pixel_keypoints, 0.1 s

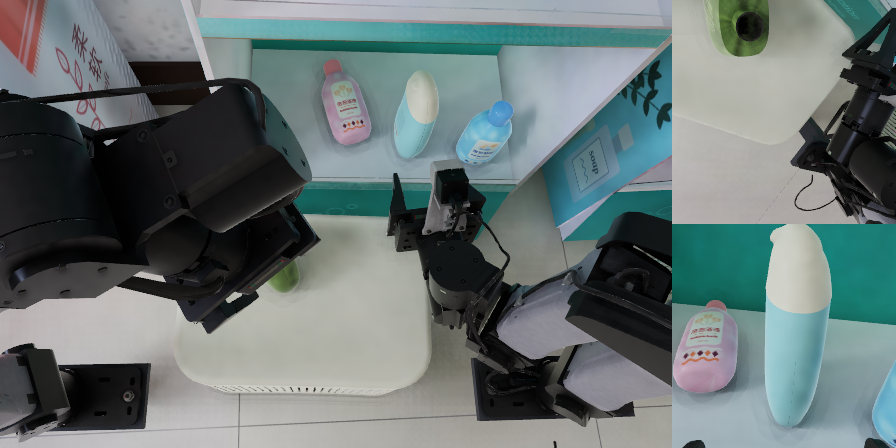R 118 -60 675, -12 -87 48, 99 -11 5, 72. L -54 36 447, 34 22 91, 76 -64 -13, 68. Camera 703, 5 -31 -95

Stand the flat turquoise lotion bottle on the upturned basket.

R608533512550419502619406506 L360520500475515501405604499
